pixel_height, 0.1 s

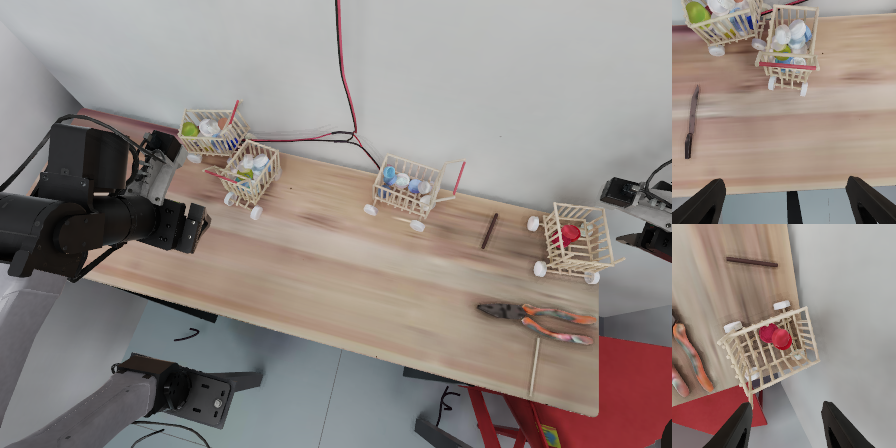R 465 539 212, -7 93 35, 42 -29 86, 53. L -244 526 222, 14 89 43, 95 0 -30, 88. Camera 751, 0 93 36, 100 0 0

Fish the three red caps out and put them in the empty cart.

R633231228501519520514 L178214225500500500501
